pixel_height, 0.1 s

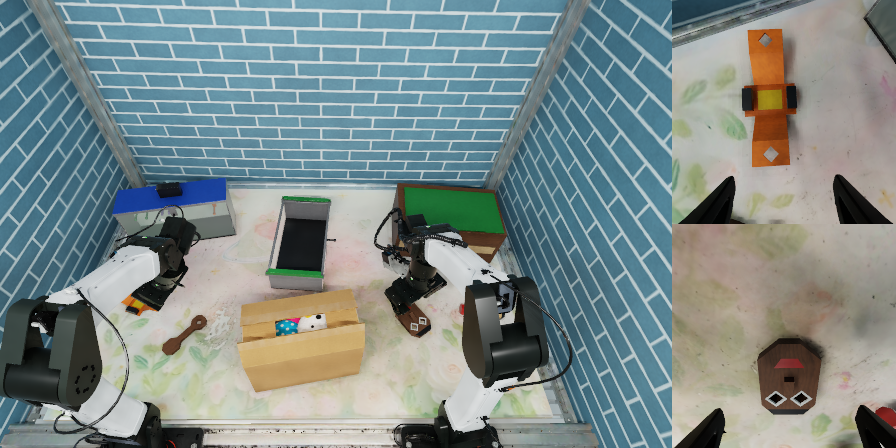R 202 806 429, 1 100 -1, 82 0 57, 89. L -406 780 442, -48 85 20, 34 -3 94, 69. Camera 875, 2 77 64, 100 -2 0

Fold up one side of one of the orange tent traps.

R412301070500500500499 L155294083497495503499
